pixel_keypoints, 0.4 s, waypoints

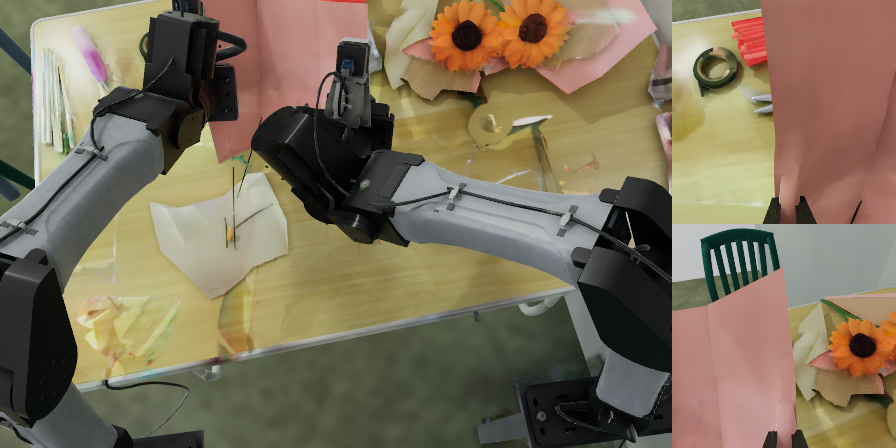R 27 -164 761, 17 -77 62, 99 14 -10, 8. L -174 -187 831, -5 -39 92, 100 -5 3, 8. Camera 852, -2 -36 -93

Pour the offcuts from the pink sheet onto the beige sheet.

R512352486512260496530262498 L364274508388259509372260510
